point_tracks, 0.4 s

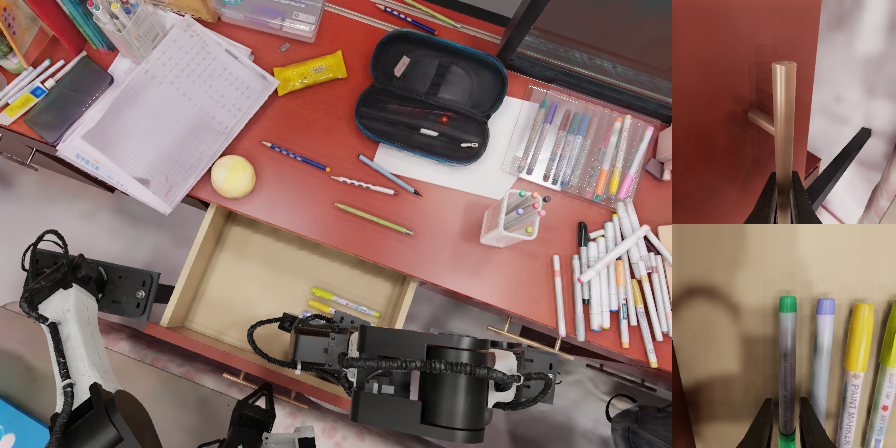R -3 212 968, -18 10 98, 35 -92 16, 19. L -123 295 922, 24 -53 81, -25 77 58, 9. Camera 1027, 0 -17 -99
0: (348.0, 347.5, 0.850)
1: (330.9, 349.0, 0.965)
2: (338.3, 328.8, 0.971)
10: (239.8, 452.0, 0.824)
11: (264.7, 396.4, 0.930)
12: (267.6, 386.6, 0.913)

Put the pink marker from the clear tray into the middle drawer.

0: (351.0, 350.0, 0.760)
1: (332.3, 351.0, 0.874)
2: (340.3, 329.3, 0.880)
10: (239.8, 452.0, 0.824)
11: (265.2, 394.8, 0.927)
12: (267.1, 388.1, 0.916)
